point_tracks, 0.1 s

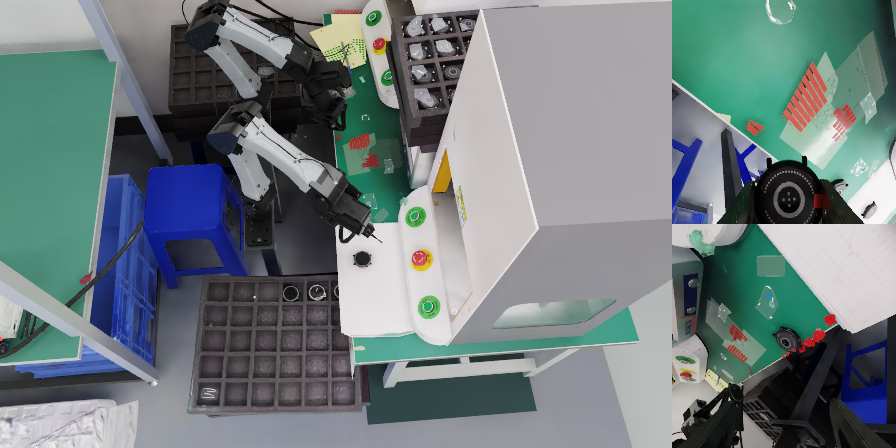R 18 -58 1395, 22 -8 97, -63 75 20, 66. L 1 -284 1564, 38 56 73, 76 26 -59, 45. Camera 1353, 0 -44 -90
0: (332.5, 203.5, 1.278)
1: (353.8, 188.8, 1.386)
2: (332.7, 214.1, 1.403)
10: (319.7, 94.9, 1.476)
11: (345.2, 127.2, 1.545)
12: (327.9, 123.9, 1.584)

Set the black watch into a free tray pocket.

0: (322.4, 192.4, 1.284)
1: (344.9, 172.7, 1.385)
2: (328.6, 201.0, 1.410)
10: (320.1, 97.1, 1.457)
11: (340.9, 136.1, 1.510)
12: (324.9, 134.1, 1.546)
